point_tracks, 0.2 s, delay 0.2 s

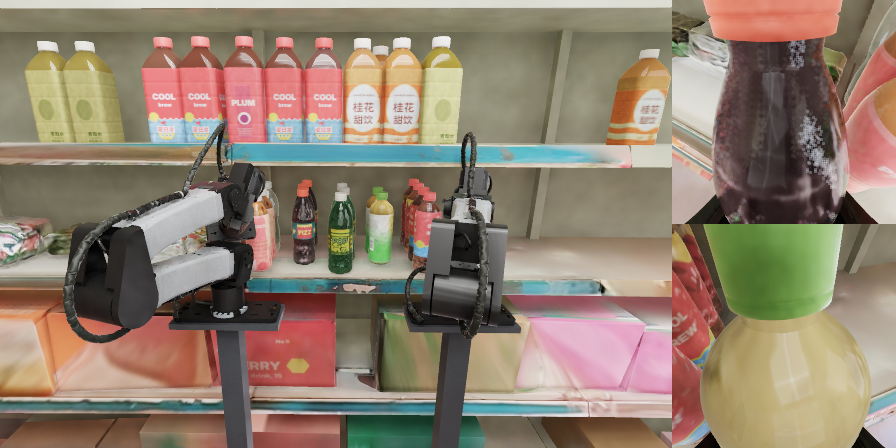R 325 26 899, 32 22 92, 94 5 -33, 63. L -264 23 881, -40 25 88, 90 -9 43, 62. Camera 391, 0 -96 -28
0: (468.9, 223.8, 0.788)
1: (450.3, 233.5, 0.913)
2: (486.0, 235.3, 0.885)
10: (234.2, 220.9, 0.775)
11: (243.6, 231.9, 0.898)
12: (209.0, 235.5, 0.863)

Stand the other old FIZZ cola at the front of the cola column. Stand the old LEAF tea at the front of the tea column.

0: (460.3, 213.4, 0.743)
1: (459.9, 226.6, 0.856)
2: (478.5, 229.4, 0.835)
10: (246.6, 213.7, 0.747)
11: (252.0, 218.5, 0.867)
12: (234.8, 222.4, 0.854)
